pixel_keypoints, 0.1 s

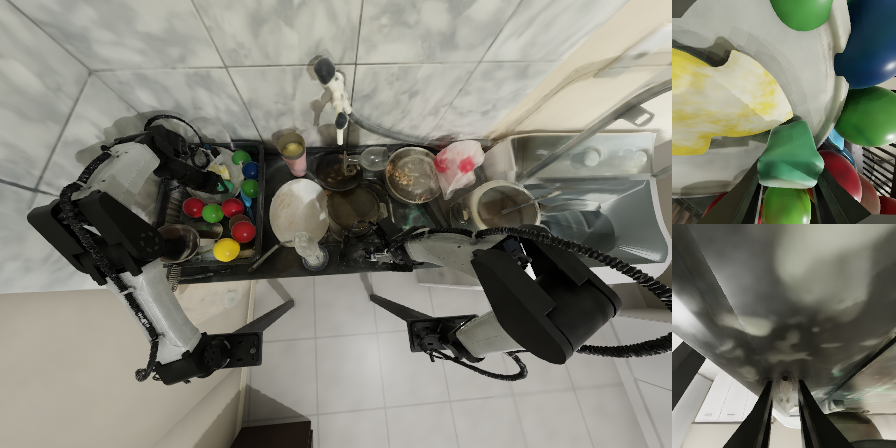R 231 122 672, 30 28 91, 4 -96 28, 25. L -408 -123 662, 22 19 96, 94 22 -26, 46. Camera 666, 3 -27 -96

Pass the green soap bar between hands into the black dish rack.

R563544508563558509564544505 L350421492386443504380441488
